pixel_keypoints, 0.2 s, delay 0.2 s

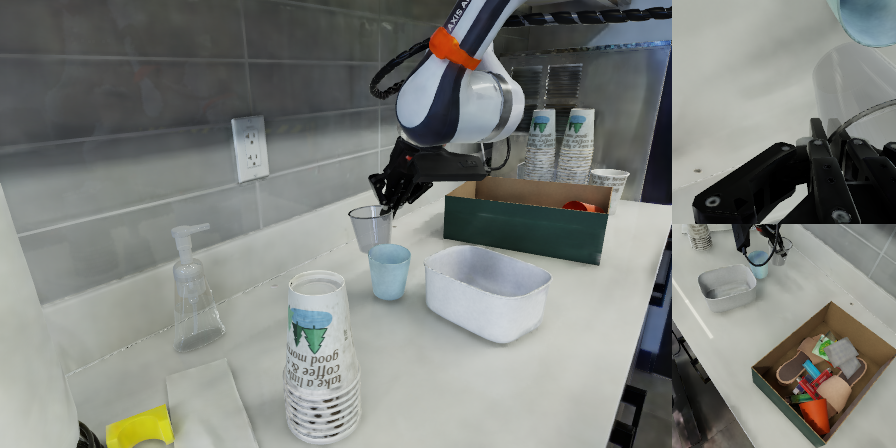R 101 -22 798, -24 74 63, -91 6 -42, 6. Camera 373, -4 -95 -32

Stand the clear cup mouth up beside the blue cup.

R581458552561523550553524555
